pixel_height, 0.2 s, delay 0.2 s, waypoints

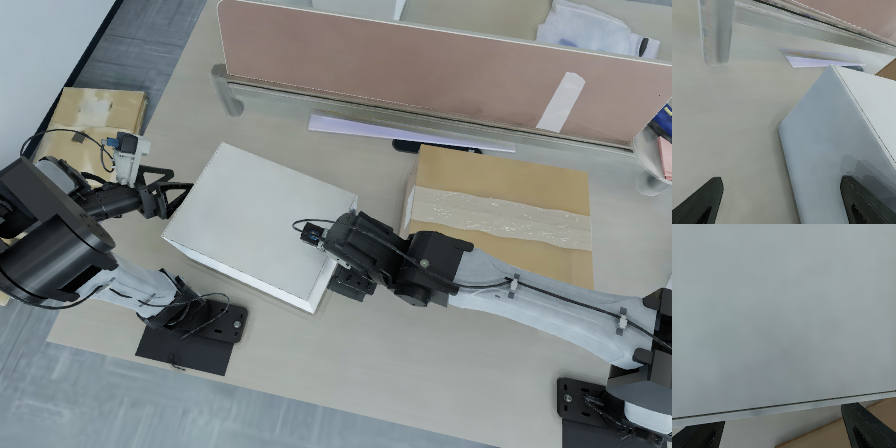R 19 643 192, -35 86 38, 39 -23 89, 89. L -316 652 345, 70 45 55, 71 -41 -57, 89. Camera 749, 0 93 36, 100 0 0

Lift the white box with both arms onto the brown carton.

R341258082498499496501 L187188083496501498499
